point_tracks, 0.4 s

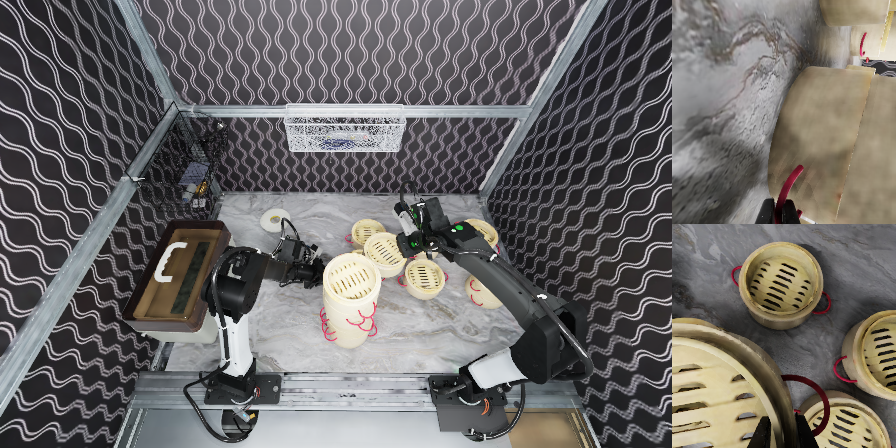R 198 55 841, -25 11 96, 90 -33 27, 15. L -9 184 958, 88 23 42, 47 -60 -65, 6. Camera 895, 0 -62 -79
0: (423.8, 240.4, 0.725)
1: (396.8, 244.4, 0.836)
2: (406.6, 240.3, 0.845)
10: (300.9, 272.0, 0.907)
11: (335.1, 275.7, 0.949)
12: (331.6, 279.4, 0.967)

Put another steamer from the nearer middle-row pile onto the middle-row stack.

0: (402.8, 237.5, 0.717)
1: (380.8, 239.5, 0.830)
2: (386.6, 237.4, 0.835)
10: (300.9, 271.9, 0.907)
11: (335.0, 275.8, 0.950)
12: (331.6, 279.2, 0.966)
